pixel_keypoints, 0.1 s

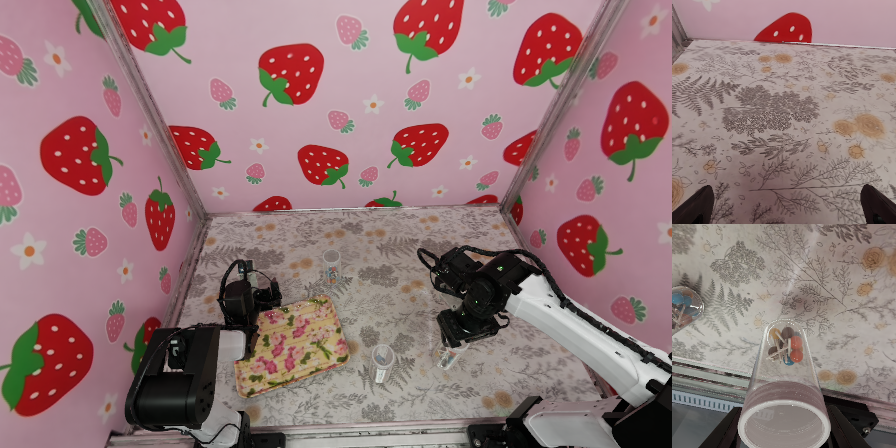R 268 252 696, -1 69 73, 96 -19 19, 56. L -225 170 904, -4 -37 93, 100 -9 1, 95. Camera 866, -2 -68 -74

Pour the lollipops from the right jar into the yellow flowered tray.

R613582542589632533603632518 L412645466455608443418594477
